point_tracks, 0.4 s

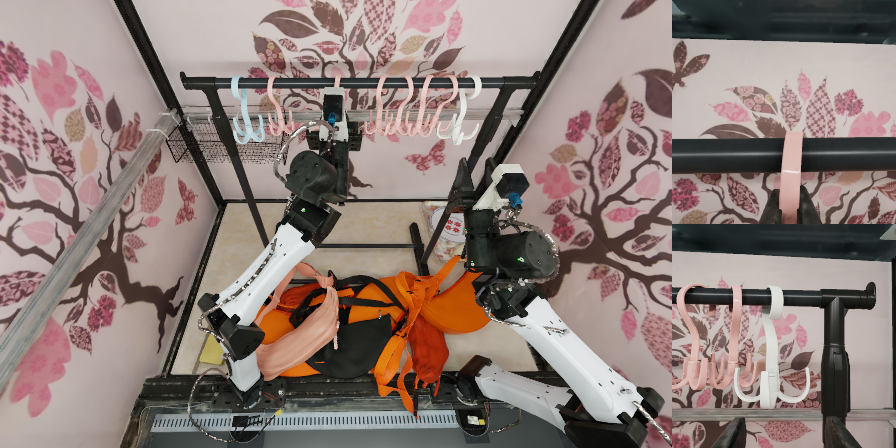R 267 -112 514, 1 -98 18, 100 0 -3, 43. L 1 -238 524, 4 -99 14, 100 3 -3, 10. Camera 906, 0 -63 -78
0: (481.8, 227.5, 0.493)
1: (459.5, 165.4, 0.515)
2: (492.9, 165.3, 0.514)
10: (333.8, 160.5, 0.508)
11: (344.0, 101.4, 0.524)
12: (328.6, 101.0, 0.525)

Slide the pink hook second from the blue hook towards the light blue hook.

0: (481.6, 227.6, 0.493)
1: (459.5, 165.4, 0.516)
2: (492.8, 165.3, 0.514)
10: (304.2, 161.0, 0.502)
11: (313.6, 101.2, 0.519)
12: (300.6, 101.1, 0.519)
